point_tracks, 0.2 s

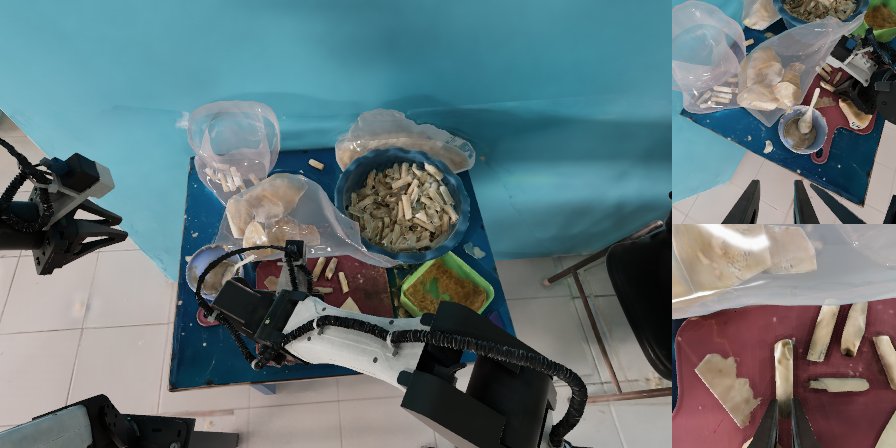R -67 130 734, 4 -11 99, 100 4 -4, 10. L -300 6 558, 62 3 79, 47 78 -40, 24. Camera 735, 0 -46 -89
0: (287.9, 319.9, 0.615)
1: (290.1, 296.6, 0.735)
2: (307.0, 297.4, 0.734)
10: (3.8, 225.3, 0.463)
11: (118.7, 241.1, 0.549)
12: (110.5, 215.7, 0.566)

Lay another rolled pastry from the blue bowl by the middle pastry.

0: (287.9, 319.9, 0.615)
1: (288.1, 296.5, 0.735)
2: (309.1, 297.5, 0.733)
10: (3.8, 225.4, 0.463)
11: (118.8, 241.3, 0.549)
12: (110.5, 215.8, 0.566)
